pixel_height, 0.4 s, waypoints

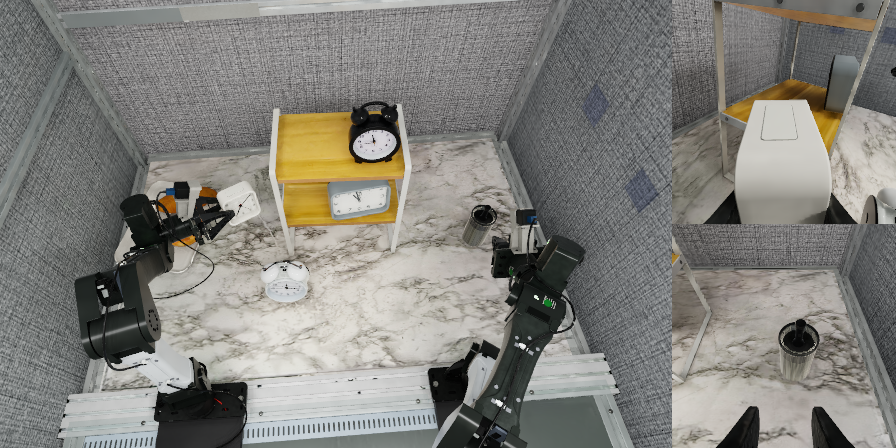R 343 778 450, -4 48 88, 100 -1 5, 33. L -272 779 546, 88 5 48, 48 -14 -87, 41. Camera 997, -2 84 54, 100 2 0

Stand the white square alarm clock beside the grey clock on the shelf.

R503241219500500500501 L240183223505506501475
